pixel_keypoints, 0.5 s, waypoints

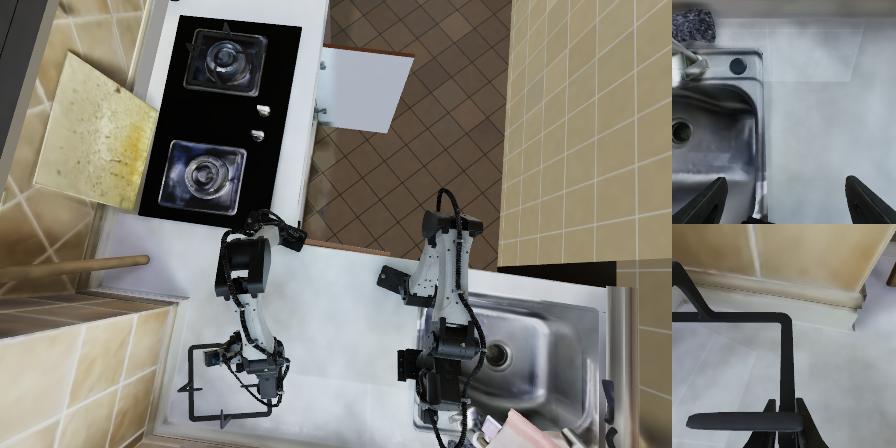R -307 341 906, -84 14 52, -8 -99 13, 14. L 204 372 808, -6 61 79, -99 -12 2, 83. Camera 1070, 0 -15 -99

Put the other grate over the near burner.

R402592406373602419371591416 L596704500560721500604729500
